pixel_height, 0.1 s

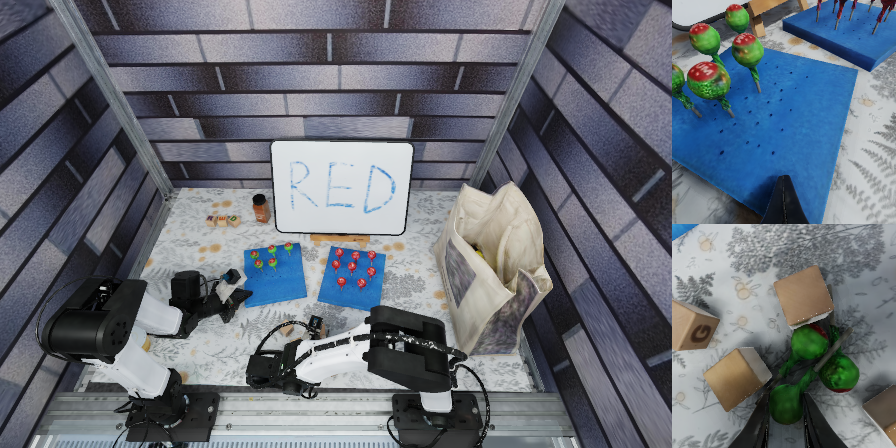R -77 850 261, 2 87 49, 96 13 -26, 25. L -255 843 435, 68 50 54, 60 5 -80, 0. Camera 873, 0 77 64, 100 0 0

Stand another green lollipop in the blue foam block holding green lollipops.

R312349076494503503475 L248299019493499501500
